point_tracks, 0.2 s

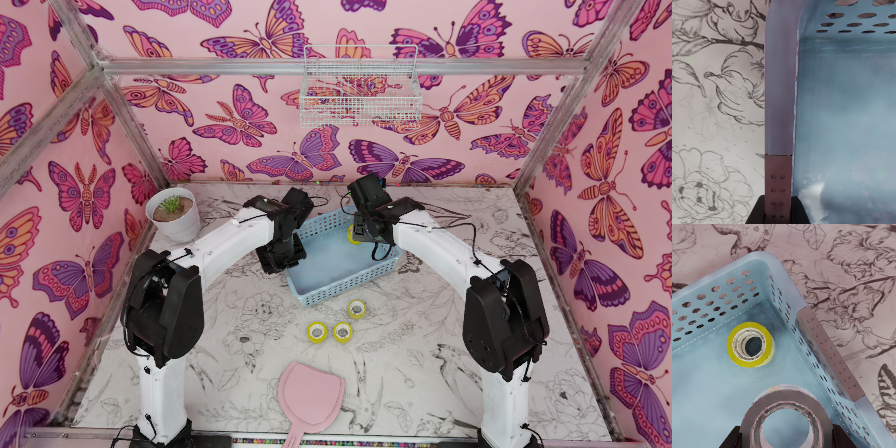R 91 14 857, 2 7 100, 100 8 -3, 45. L -131 104 855, -8 47 88, 90 -34 26, 12. Camera 815, -1 -62 -79
0: (377.2, 226.7, 0.738)
1: (359.5, 228.5, 0.858)
2: (385.5, 230.6, 0.856)
10: (280.1, 246.0, 0.749)
11: (289.2, 263.4, 0.859)
12: (277.0, 268.3, 0.851)

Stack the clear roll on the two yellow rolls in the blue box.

0: (368.4, 223.6, 0.751)
1: (356.5, 226.0, 0.872)
2: (376.4, 227.7, 0.869)
10: (280.1, 246.0, 0.749)
11: (287.0, 264.4, 0.858)
12: (279.4, 267.4, 0.852)
